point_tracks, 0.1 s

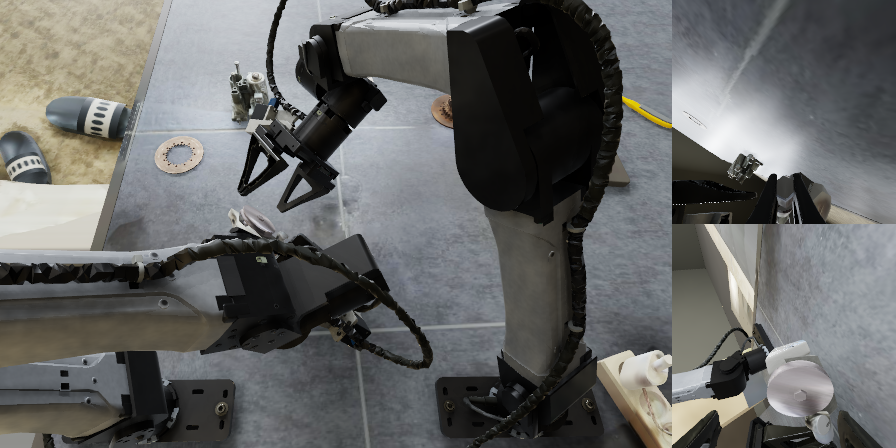R -94 -38 527, -67 72 18, 47 22 86, 82. L -53 54 535, -2 -16 99, -67 74 11, 13. Camera 554, 1 -50 -87
0: (325.7, 128.4, 0.505)
1: (241.4, 184.6, 0.483)
2: (288.3, 205.9, 0.570)
10: (289.0, 292.8, 0.417)
11: (289.7, 272.0, 0.537)
12: (305.3, 254.7, 0.533)

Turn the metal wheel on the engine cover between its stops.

0: (341.9, 110.3, 0.495)
1: (257.9, 168.7, 0.474)
2: (304.2, 192.4, 0.561)
10: (285.9, 290.9, 0.416)
11: (290.8, 268.6, 0.536)
12: (300.0, 257.7, 0.534)
